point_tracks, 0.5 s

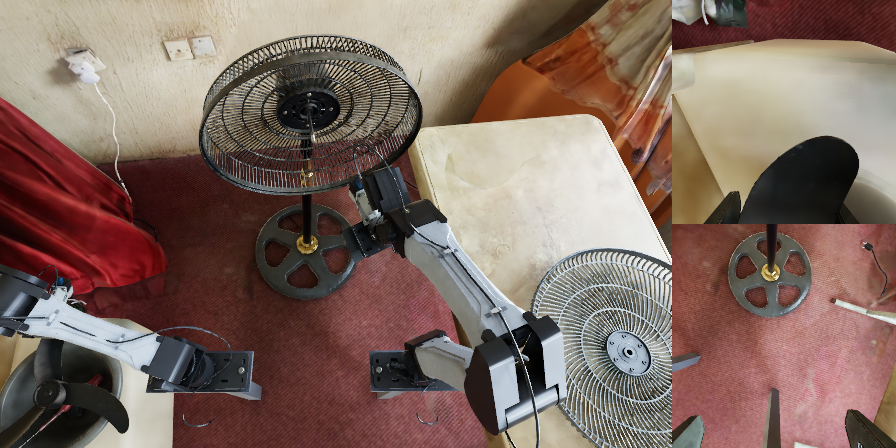R 72 24 807, -18 11 98, 89 -41 21, 89. L -724 278 986, -27 47 84, 96 13 24, 51. Camera 842, 1 -47 -88
0: (387.1, 230.3, 0.689)
1: (347.1, 246.2, 0.795)
2: (391.6, 224.9, 0.818)
10: (41.0, 318.4, 0.885)
11: (73.9, 331.3, 0.995)
12: (42.7, 329.7, 0.977)

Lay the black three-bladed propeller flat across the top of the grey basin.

0: (387.1, 230.3, 0.689)
1: (347.0, 246.3, 0.795)
2: (391.7, 224.9, 0.818)
10: (44.9, 319.1, 0.895)
11: (84.0, 330.9, 1.009)
12: (40.2, 329.2, 0.985)
